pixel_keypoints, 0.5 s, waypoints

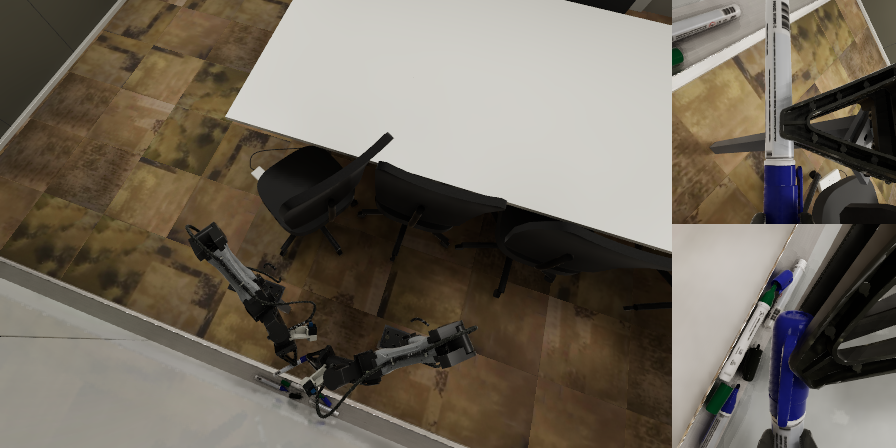R -139 453 1086, 36 89 27, 26 19 -95, 13. L -85 444 1086, -78 4 62, -33 -87 -36, 17. Camera 1305, 0 -35 -94

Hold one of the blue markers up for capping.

R443659499457695510459711488 L503712500474697503476704497
